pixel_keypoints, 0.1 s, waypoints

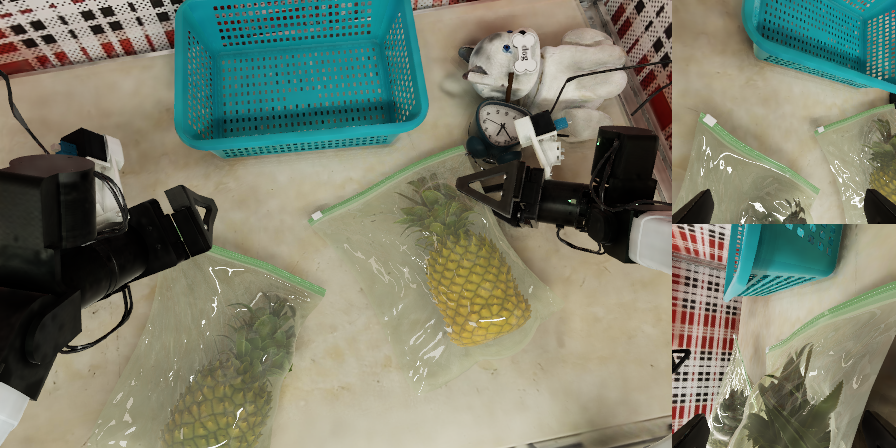R 186 -45 730, -90 -16 40, 38 12 92, 95. L -178 -1 586, 26 -29 92, 88 -32 -35, 95. Camera 754, -1 -33 -94

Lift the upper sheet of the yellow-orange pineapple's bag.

R754458387642435375652441395 L303510515425470503349529514
